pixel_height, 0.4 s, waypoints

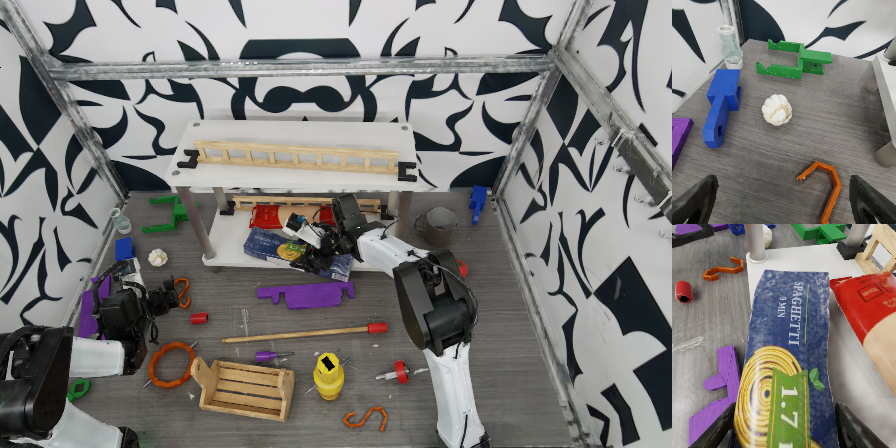R -96 794 564, -79 58 21, 23 -3 97, 69. L -443 813 485, -20 40 89, 97 -6 25, 93. Camera 889, 0 77 63, 100 1 0

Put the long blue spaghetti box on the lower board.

R301256078494502499459 L150285076500500500500
